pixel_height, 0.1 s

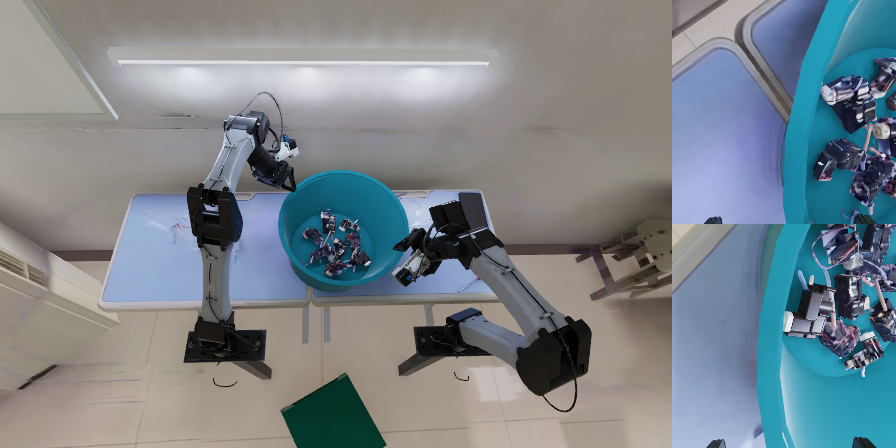R 199 847 377, -51 83 22, -62 -53 58, 59. L -129 854 601, 46 88 -8, 75 -44 -49, 60. Camera 991, 2 87 49, 100 -2 0

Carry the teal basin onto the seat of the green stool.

R396260116495501498501 L291194113498500501499
